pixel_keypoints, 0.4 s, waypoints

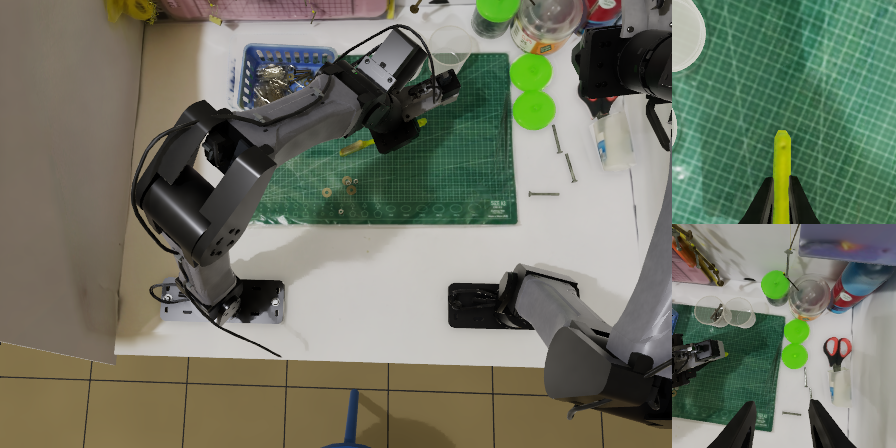R 296 -194 588, -3 -39 92, 99 -12 -2, 40. L 112 -161 858, 44 2 90, 36 91 -19, 12. Camera 844, -6 -17 -98

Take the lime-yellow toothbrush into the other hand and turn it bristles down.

R795277552702242518745208515 L535310428570344435564328433
